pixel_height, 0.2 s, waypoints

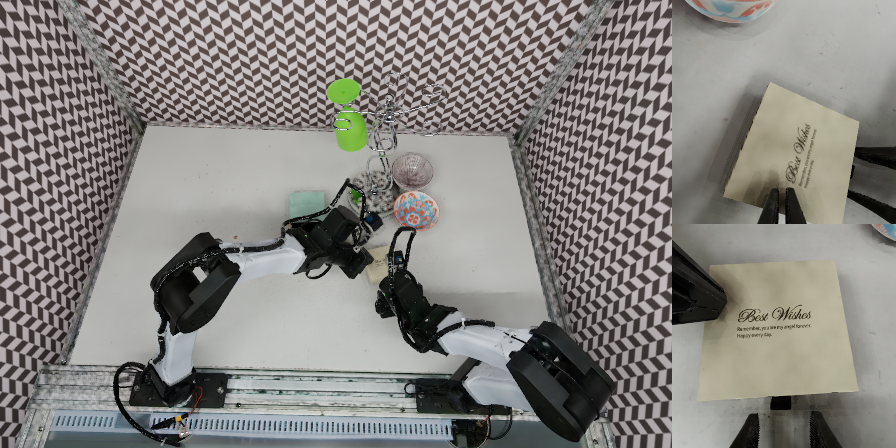R 152 939 346, -14 73 67, 98 1 20, 30. L 98 910 404, 66 73 18, 53 -28 -80, 6. Camera 962, 2 88 48, 100 -2 0

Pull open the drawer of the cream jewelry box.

R388284022500499500499 L363266025494499509499
